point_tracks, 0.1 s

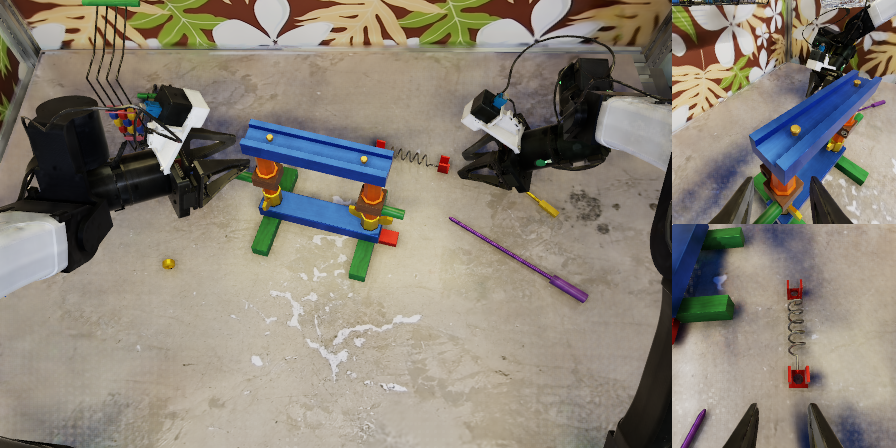R 205 -92 817, -73 13 67, 32 -81 50, 34. L -128 -87 660, 85 -29 45, 49 76 -43, 40. Camera 720, -1 -48 -88
0: (547.3, 147.0, 0.736)
1: (465.8, 177.8, 0.803)
2: (472.6, 151.5, 0.830)
10: (135.1, 178.6, 0.607)
11: (243.1, 171.3, 0.647)
12: (223.5, 137.4, 0.673)

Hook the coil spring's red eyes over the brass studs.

0: (545.7, 136.0, 0.732)
1: (463.0, 165.0, 0.799)
2: (469.7, 137.8, 0.823)
10: (134.9, 178.5, 0.606)
11: (243.0, 171.4, 0.647)
12: (223.3, 137.3, 0.673)
